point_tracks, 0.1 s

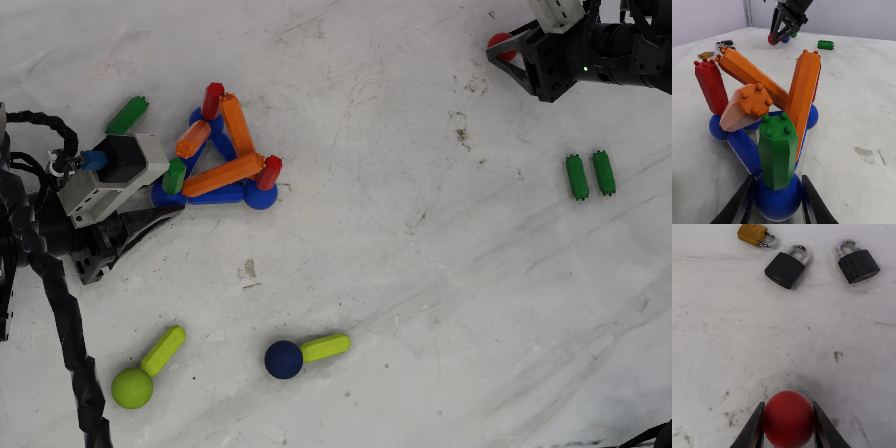R 185 -191 914, -62 -20 76, 70 -57 43, 33. L -155 -26 751, 76 -24 60, 45 87 -22, 33. Camera 728, 27 -36 -89
0: (600.9, 53.2, 0.823)
1: (490.8, 59.7, 0.903)
2: (520.8, 36.4, 0.925)
10: (31.3, 228.3, 0.679)
11: (174.9, 221.0, 0.746)
12: (150.8, 169.8, 0.757)

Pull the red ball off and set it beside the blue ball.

0: (595.9, 59.7, 0.831)
1: (495.1, 61.4, 0.917)
2: (506.1, 52.8, 0.926)
10: (31.5, 228.2, 0.679)
11: (166.2, 203.1, 0.750)
12: (156.8, 184.0, 0.755)
